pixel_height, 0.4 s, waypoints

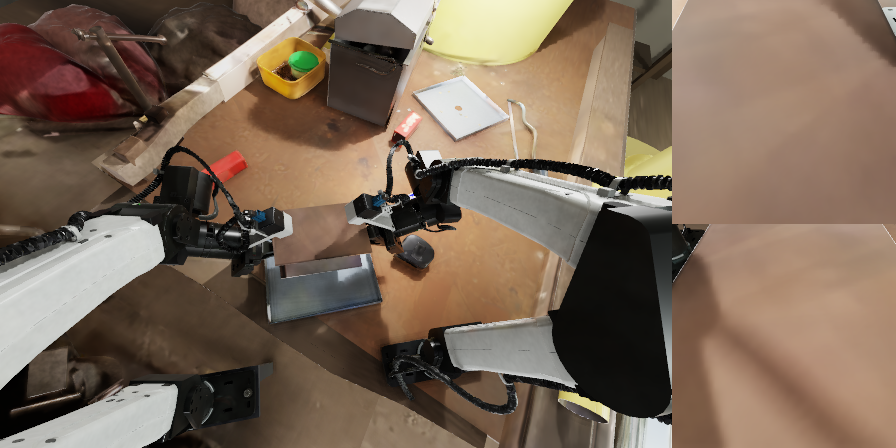R 60 447 188, -83 53 -16, -18 1 98, 8. L -67 454 168, 81 57 13, 15 1 -99, 8. Camera 552, 6 90 44, 100 -7 0

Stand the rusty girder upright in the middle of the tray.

R349256047479502500492 L290263047480499488492
